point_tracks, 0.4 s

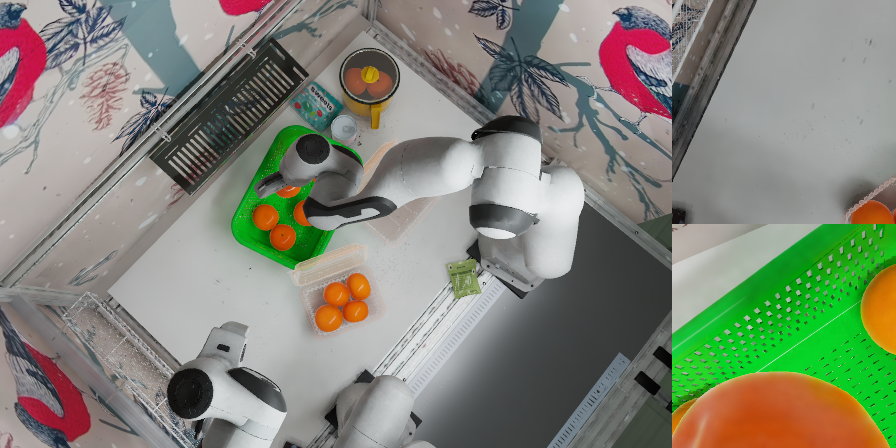R -125 -113 1385, -27 16 95, 84 -45 32, 70. L -210 291 1034, -1 18 98, 29 -94 17, 0. Camera 1523, 1 -19 -98
0: (297.5, 168.7, 1.271)
1: (273.0, 188.0, 1.371)
2: (302.8, 173.5, 1.399)
10: (214.7, 380.4, 0.915)
11: (229.9, 368.5, 1.035)
12: (226.5, 378.7, 1.032)

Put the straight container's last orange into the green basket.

0: (283.8, 177.2, 1.349)
1: (262.4, 192.5, 1.451)
2: (290.1, 180.1, 1.476)
10: (214.8, 380.4, 0.916)
11: (229.9, 368.5, 1.035)
12: (226.5, 378.7, 1.032)
